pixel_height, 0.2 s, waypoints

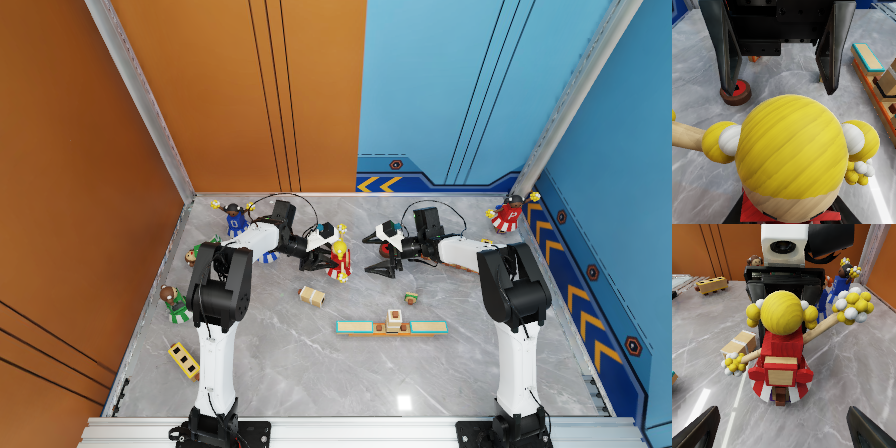R 89 784 548, -97 26 -1, -2 -1 100, 93. L -4 796 544, 88 48 -2, -1 -1 -100, 40. Camera 883, 0 77 64, 100 0 0

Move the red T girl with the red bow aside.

R368255099500500500501 L333253110497497502460
